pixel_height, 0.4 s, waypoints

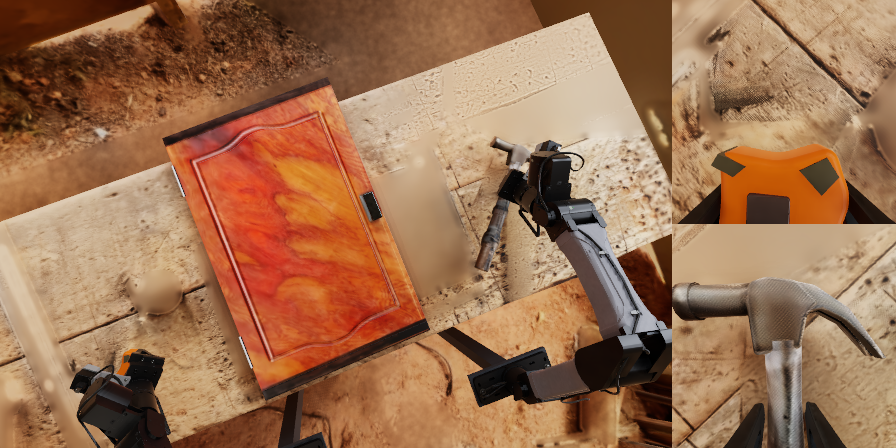R 474 853 140, 17 90 40, 93 -1 -38, 31. L -401 852 -285, -48 86 20, 38 0 92, 72. Camera 917, 6 100 4, 100 -6 0

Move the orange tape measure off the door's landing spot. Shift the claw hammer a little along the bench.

R506184062499473500482 L116348063500510499478
